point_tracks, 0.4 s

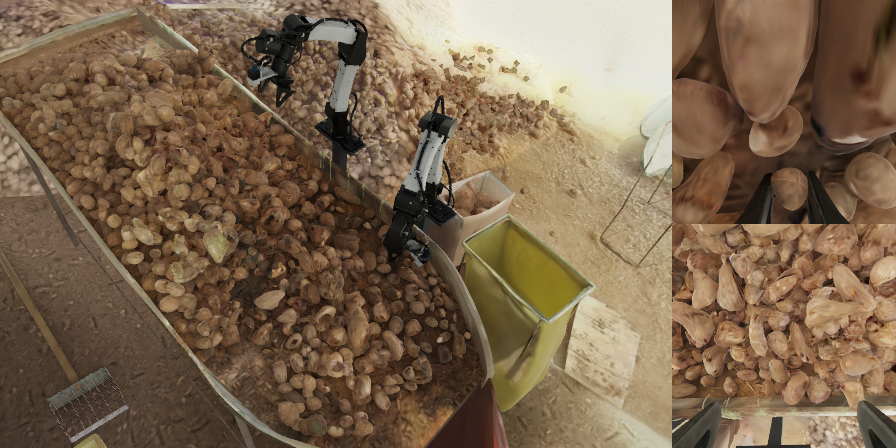R -220 -423 1883, -37 79 48, -64 -60 48, 94. L 191 104 1841, -12 69 71, -61 51 -60, 24. Camera 1516, 0 -63 -78
0: (281.6, 63.0, 1.825)
1: (280.0, 105.1, 1.856)
2: (259.8, 88.3, 1.911)
10: (402.1, 230.8, 1.756)
11: (390.9, 259.8, 1.828)
12: (398.4, 252.4, 1.854)

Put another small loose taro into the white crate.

0: (281.6, 63.0, 1.825)
1: (280.0, 105.0, 1.856)
2: (259.9, 88.3, 1.911)
10: (403.9, 224.4, 1.731)
11: (394.7, 251.9, 1.811)
12: (398.1, 248.5, 1.823)
